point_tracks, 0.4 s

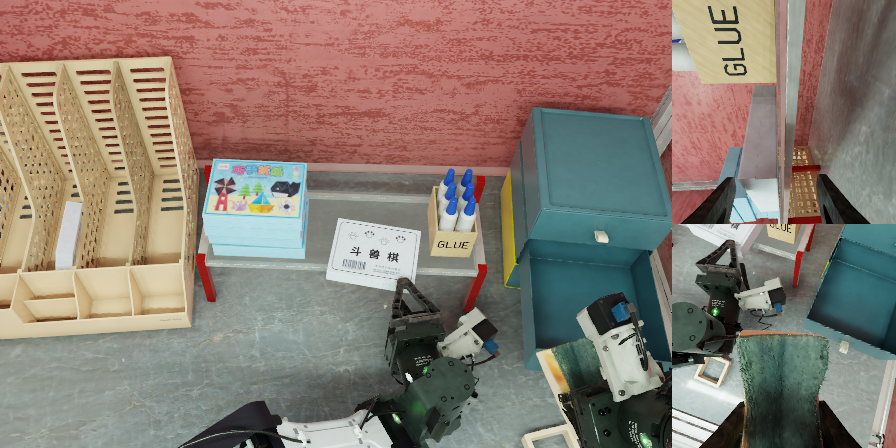R 264 181 667, -19 4 98, 95 -24 20, 47. L 92 104 907, -19 -79 59, -3 60 80, 61. Camera 925, 2 -58 -82
0: (670.5, 428.6, 0.550)
1: (561.0, 407.1, 0.661)
2: (617.4, 388.2, 0.674)
10: (423.5, 376.3, 0.837)
11: (398.0, 311.7, 0.940)
12: (404.3, 282.6, 0.875)

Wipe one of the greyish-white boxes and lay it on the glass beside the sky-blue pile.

0: (670.5, 428.6, 0.550)
1: (563.2, 406.4, 0.661)
2: (615.2, 388.9, 0.673)
10: (416.8, 377.9, 0.769)
11: (407.0, 319.0, 0.886)
12: (374.6, 287.1, 0.829)
